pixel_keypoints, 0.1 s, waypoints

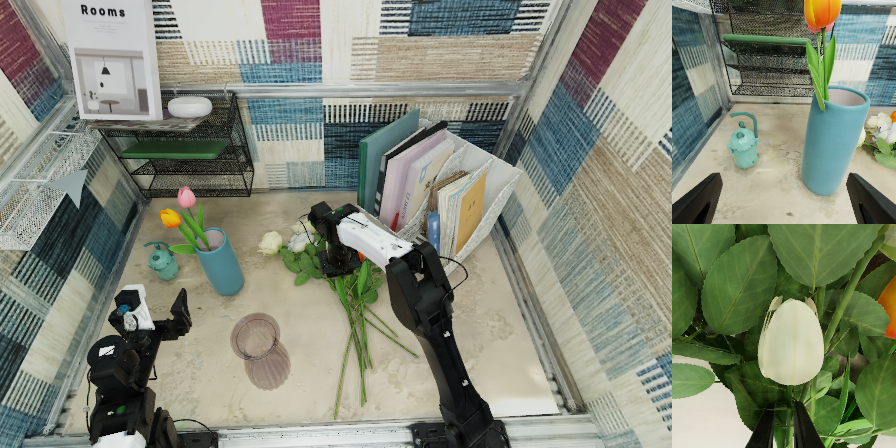R 9 140 972, 0 60 80, 98 -17 12, 16. L -375 153 761, -5 -71 70, 100 -4 3, 92. Camera 886, 0 -63 -78

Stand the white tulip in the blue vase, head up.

R504541500495576502511573504 L307687500352605500299609500
